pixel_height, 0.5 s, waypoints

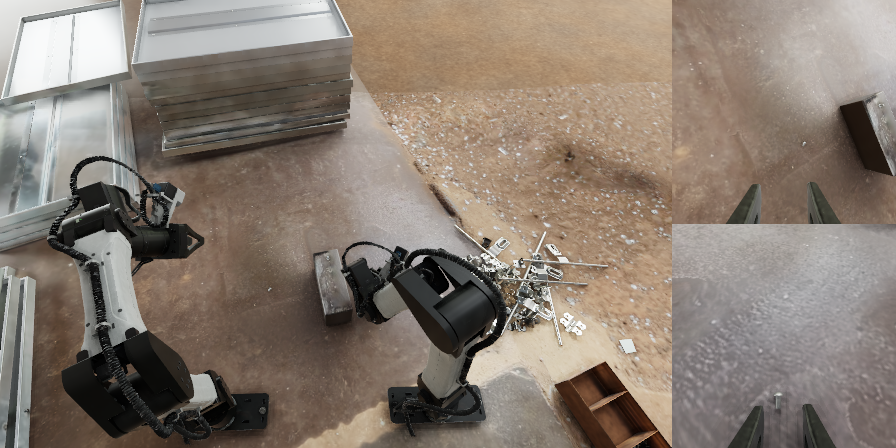R 150 860 420, 42 61 67, 85 -1 -53, 24. L -307 640 398, 37 78 50, 93 -32 -19, 29. Camera 881, 0 82 57, 100 0 0

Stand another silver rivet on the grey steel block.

R393277011499499500499 L193241241500500500501
